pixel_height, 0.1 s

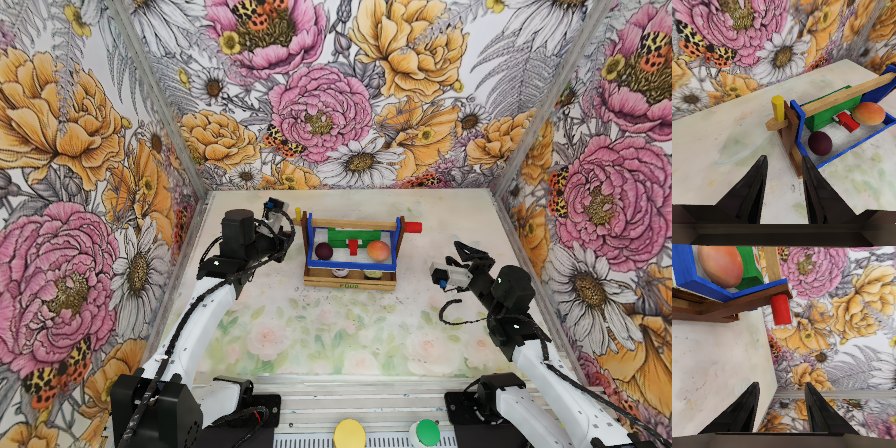R 305 667 446, -31 18 93, 19 -95 24, 49. L -129 640 490, 43 48 76, 87 -2 -49, 36. Camera 889, 0 78 63, 100 0 0

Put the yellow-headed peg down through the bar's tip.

R454252222500500500501 L275246253501475501501
